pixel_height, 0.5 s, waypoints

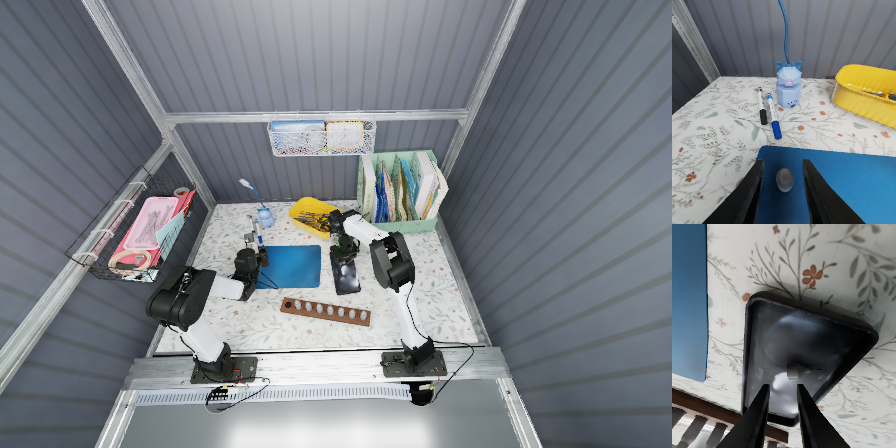R 19 859 497, -6 99 -12, 90 11 41, 27. L -331 817 544, -12 36 92, 99 1 12, 41. Camera 892, -1 77 63, 100 1 0

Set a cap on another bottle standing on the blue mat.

R342258059511410524501 L258248075500500500501
